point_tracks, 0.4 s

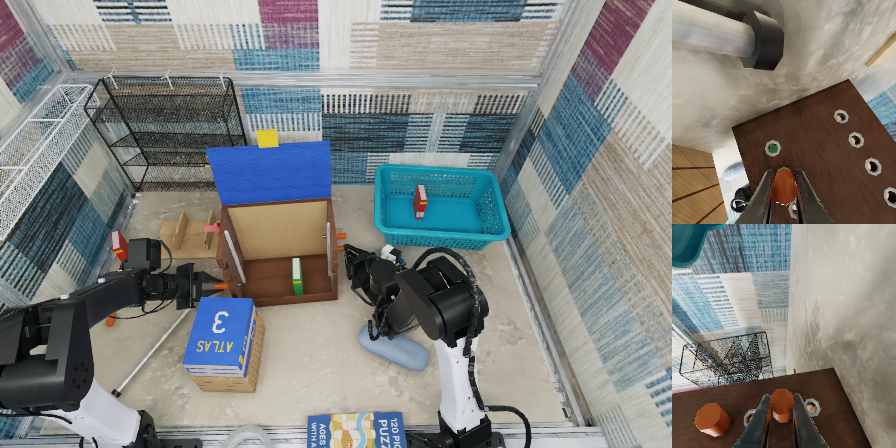R 30 69 985, -44 -58 68, 0 76 65, 16. L -286 151 914, 66 11 74, -10 -97 23, 17. Camera 876, 0 -63 -78
0: (371.0, 282.1, 0.903)
1: (347.8, 245.5, 0.973)
2: (347.5, 255.4, 0.996)
10: (169.1, 286.9, 0.825)
11: (218.0, 278.7, 0.918)
12: (218.3, 293.8, 0.910)

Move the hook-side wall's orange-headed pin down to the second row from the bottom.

0: (370.2, 281.6, 0.904)
1: (346.3, 247.6, 0.978)
2: (346.1, 253.1, 0.991)
10: (170.7, 286.5, 0.826)
11: (220.1, 281.6, 0.915)
12: (220.3, 289.9, 0.911)
